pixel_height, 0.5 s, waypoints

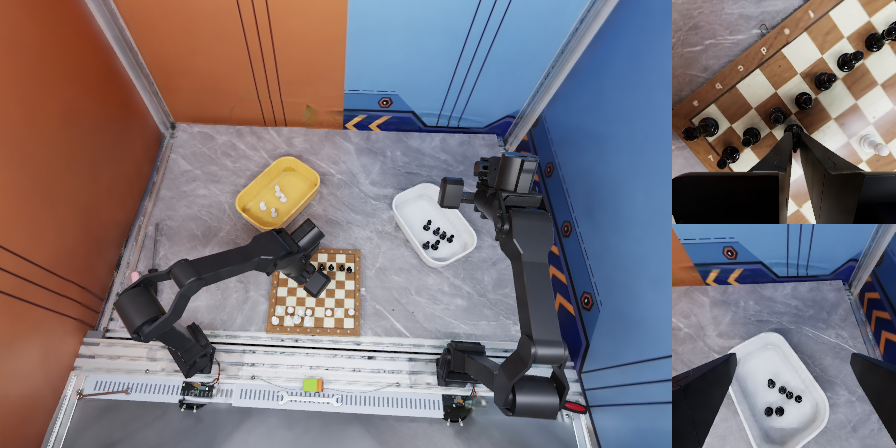R 318 654 445, 6 65 76, 100 1 -8, 86. L -77 893 337, 17 97 20, 77 -1 -63, 4. Camera 940, 1 88 47, 100 -1 0

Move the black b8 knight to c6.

R475187286 L302271044500501500512
